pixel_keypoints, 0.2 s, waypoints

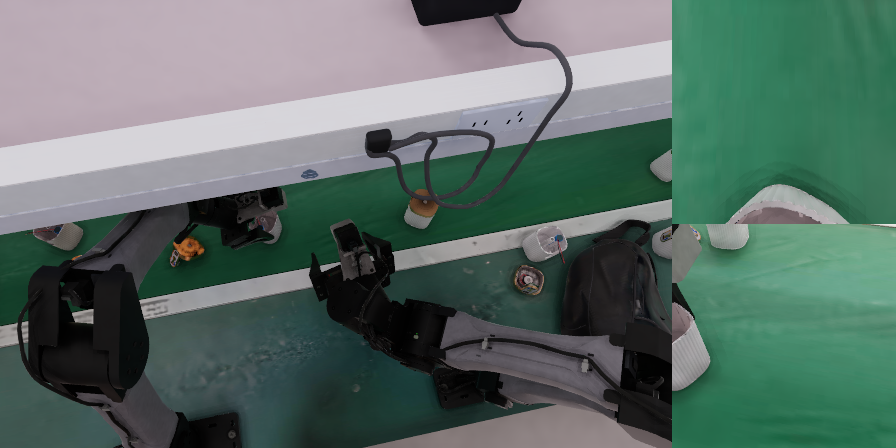R 8 43 704, -34 -60 72, 92 -36 14, 92. L -141 -2 814, 60 16 78, 20 92 -35, 59. Camera 804, 0 -35 -93

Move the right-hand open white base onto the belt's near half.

R532613500478553501531521499 L381483501433535496426468505
